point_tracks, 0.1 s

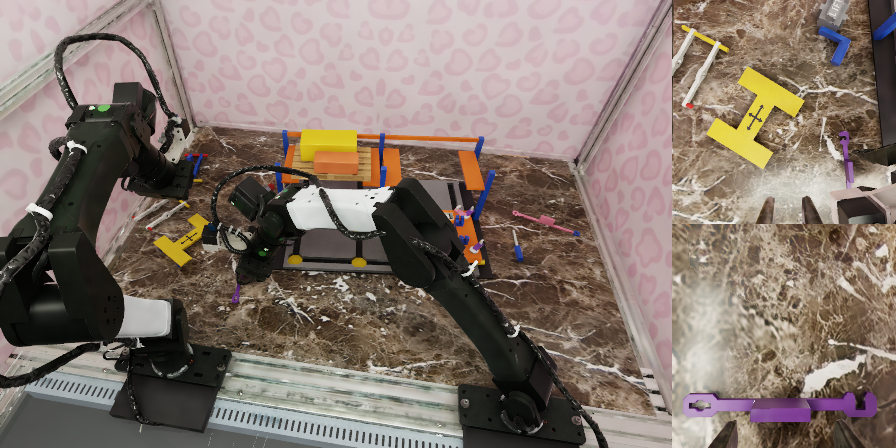R -194 99 879, -50 57 65, 4 -73 68, 52. L -295 -56 779, 6 30 95, 99 12 -10, 16. Camera 746, 0 -67 -74
0: (267.0, 239.8, 0.801)
1: (241.6, 284.7, 0.855)
2: (248.1, 257.1, 0.904)
10: (148.5, 166.6, 0.665)
11: (189.0, 195.3, 0.777)
12: (171.1, 193.2, 0.781)

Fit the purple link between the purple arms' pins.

0: (263.3, 243.5, 0.806)
1: (238.3, 287.9, 0.860)
2: (245.0, 259.5, 0.909)
10: (148.6, 166.5, 0.665)
11: (189.0, 195.2, 0.777)
12: (171.2, 193.1, 0.781)
